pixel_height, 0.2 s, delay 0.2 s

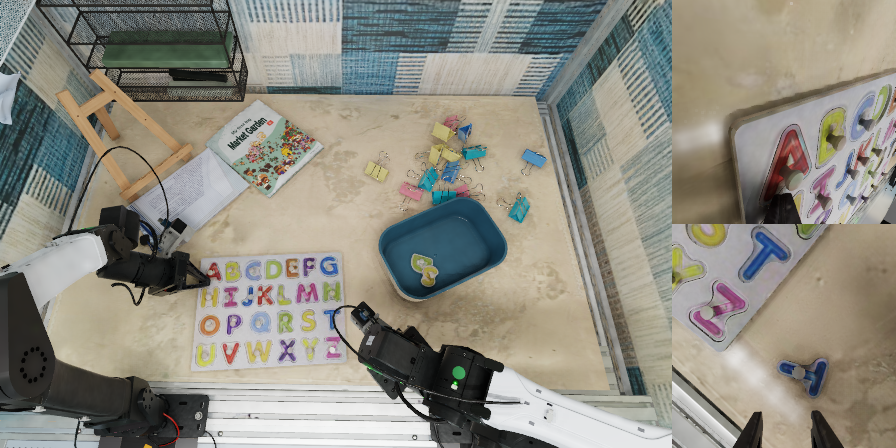R 78 729 63, -26 93 27, 73 1 68, 27. L -280 773 206, 65 76 2, 76 -65 5, 0. Camera 791, -1 92 40, 100 1 0

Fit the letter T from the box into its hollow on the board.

R381346064513538506501 L201285006497500508500
